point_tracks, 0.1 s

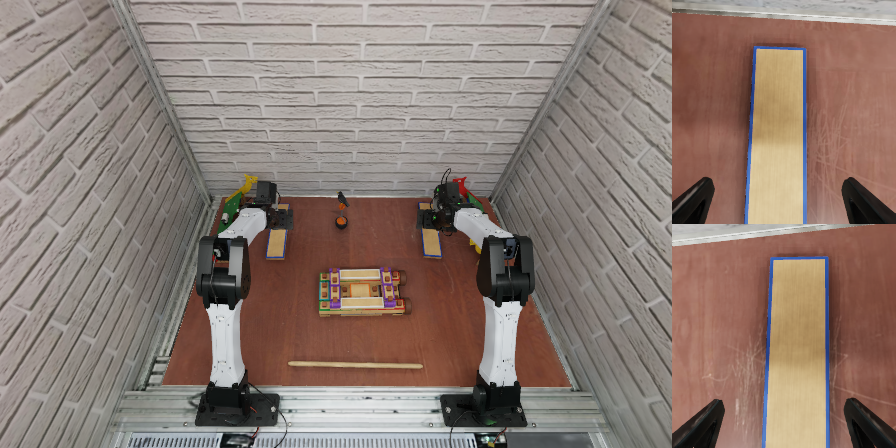R 340 -3 1087, -2 11 99, 100 9 1, 89. L -212 -9 1072, -1 8 100, 100 -1 1, 89. Camera 903, 0 -63 -78
0: (443.4, 218.9, 0.968)
1: (415.8, 221.9, 1.086)
2: (445.8, 224.6, 1.088)
10: (268.9, 217.9, 0.952)
11: (291.5, 221.3, 1.072)
12: (260.7, 221.6, 1.071)

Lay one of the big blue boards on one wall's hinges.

0: (445.0, 217.6, 0.965)
1: (419.1, 220.4, 1.088)
2: (450.3, 222.9, 1.081)
10: (268.6, 219.9, 0.958)
11: (290.9, 223.9, 1.079)
12: (260.2, 223.9, 1.077)
